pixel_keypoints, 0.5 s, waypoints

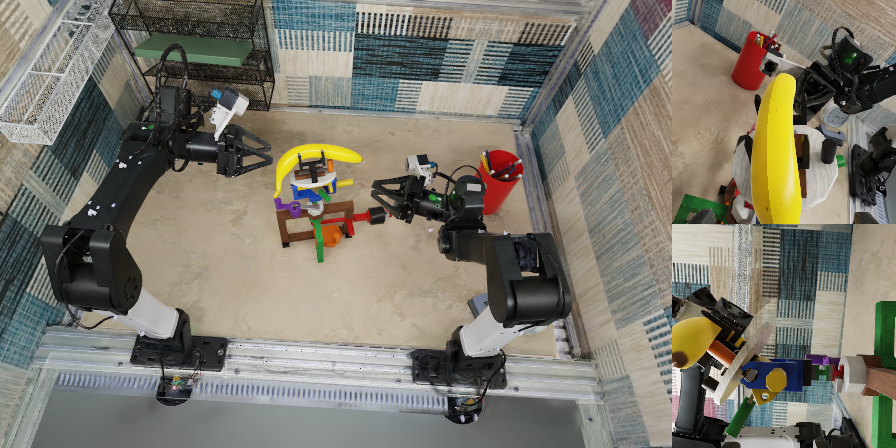R 90 -73 882, -95 -29 12, -2 46 89, 32. L -139 -138 805, 97 6 25, 18 50 -84, 63. Camera 946, 2 -49 -87

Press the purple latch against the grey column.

R597475498543439496541462502 L366386503429409499429385505
